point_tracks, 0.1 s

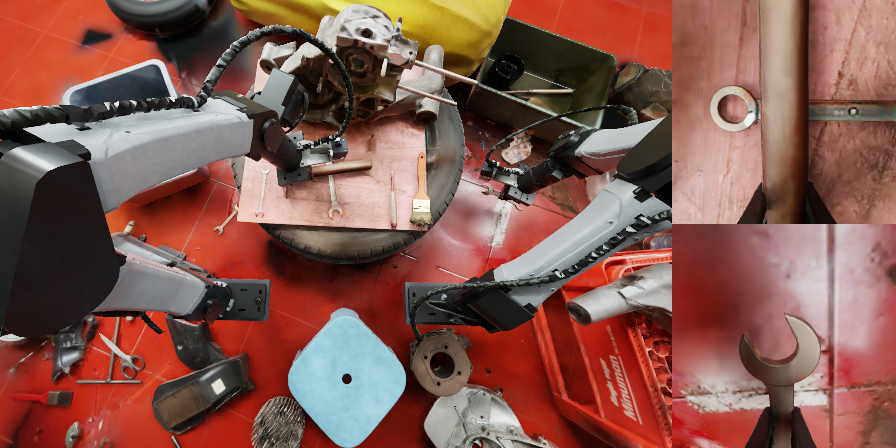R 489 -84 728, -1 22 97, 48 -85 20, 13. L -64 -118 571, 29 11 95, 14 98 -16, 24. Camera 777, -1 -20 -98
0: (536.4, 178.6, 0.611)
1: (501.7, 199.8, 0.725)
2: (505.6, 190.3, 0.732)
10: (281.6, 152.0, 0.457)
11: (309.0, 181.3, 0.567)
12: (306.7, 163.3, 0.574)

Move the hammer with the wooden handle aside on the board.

0: (549.4, 172.8, 0.557)
1: (509.1, 192.9, 0.673)
2: (512.5, 187.1, 0.676)
10: (260.9, 129.4, 0.431)
11: (294.6, 157.8, 0.543)
12: (293.8, 149.0, 0.546)
